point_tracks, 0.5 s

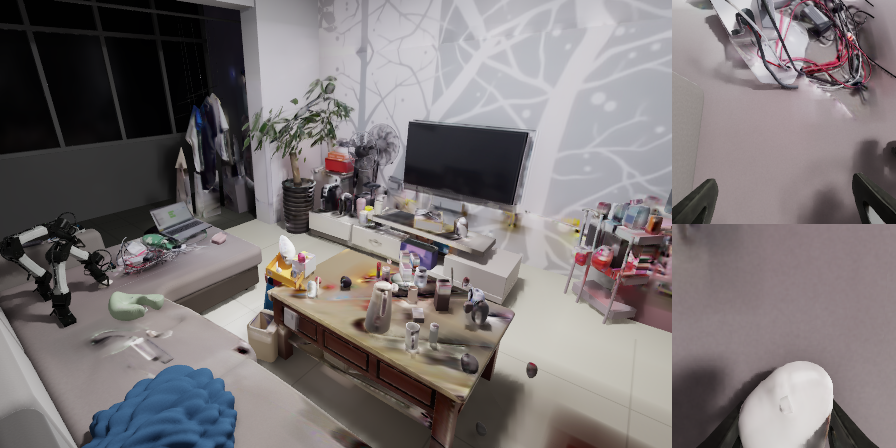R -1607 415 2492, 22 78 59, 77 23 -59, 53. L -1833 144 2563, 42 50 76, 77 24 -59, 94. Camera 1367, 0 -92 -39
0: (95.6, 271.3, 2.422)
1: (104.2, 281.6, 2.514)
2: (108.2, 285.1, 2.470)
10: (64.5, 236.2, 2.472)
11: (84.0, 246.3, 2.530)
12: (78.4, 241.9, 2.596)

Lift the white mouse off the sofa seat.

0: (95.6, 271.5, 2.420)
1: (103.3, 281.2, 2.521)
2: (108.9, 286.1, 2.460)
